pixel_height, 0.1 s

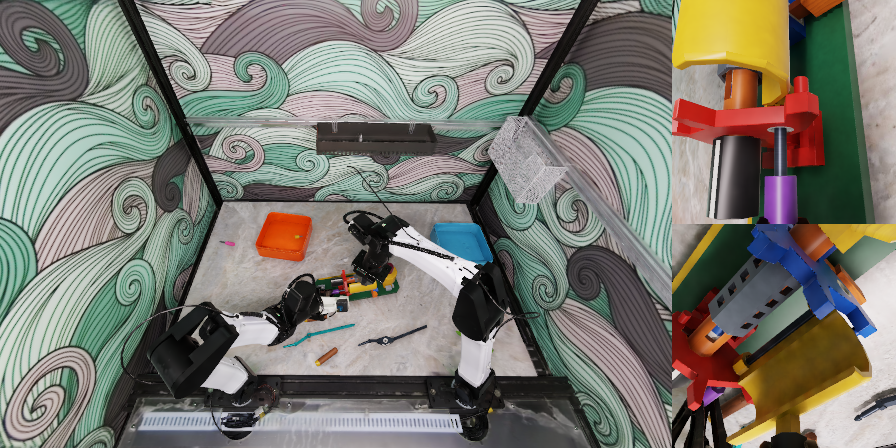R 91 748 407, -17 98 -4, 83 13 -55, 16. L -14 822 403, 56 53 63, 14 70 -70, 14. Camera 887, 0 76 65, 100 -1 0

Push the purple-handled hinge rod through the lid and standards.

R364281139500500500484 L333293065500500499495
